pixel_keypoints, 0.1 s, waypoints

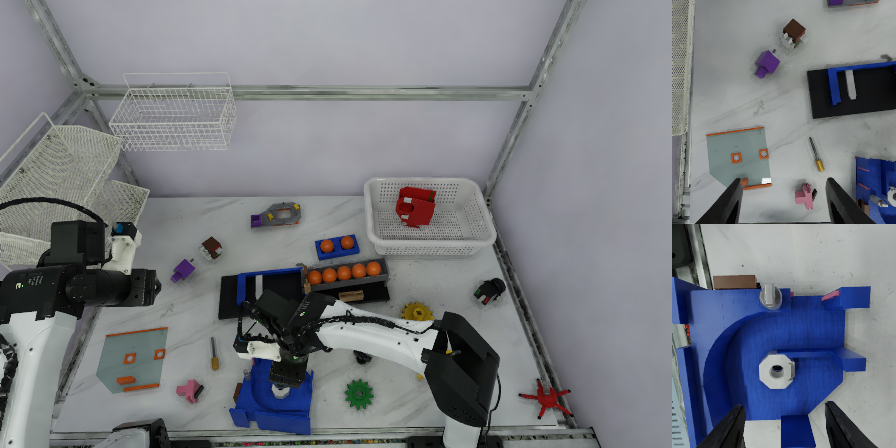R -112 313 774, -32 68 66, 10 -67 74, 56. L -379 123 707, -2 17 99, 100 -1 2, 58. Camera 891, 1 -65 -76

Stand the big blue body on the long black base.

R462687512446753509453702509 L269596501326594501288595501
